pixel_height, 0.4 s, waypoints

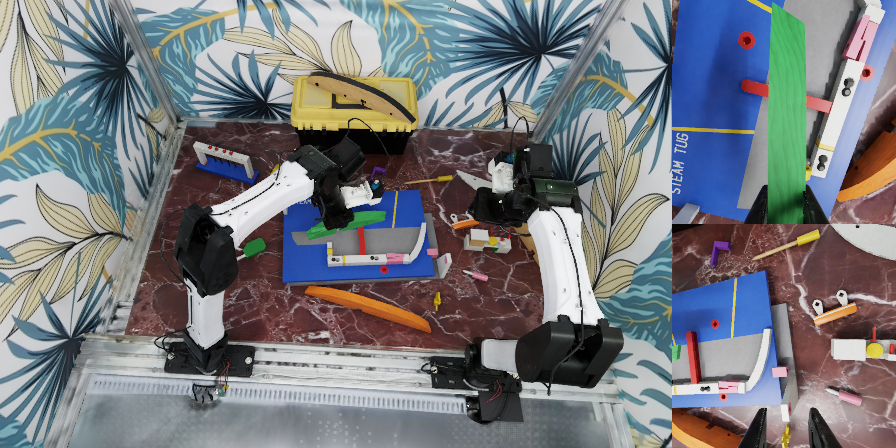R 316 754 466, -19 88 44, 97 25 -8, 26. L 19 823 480, 25 97 8, 29 0 -96, 20. Camera 979, 1 87 50, 100 -1 0

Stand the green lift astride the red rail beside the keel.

R478211224500500500499 L368230136500527501480
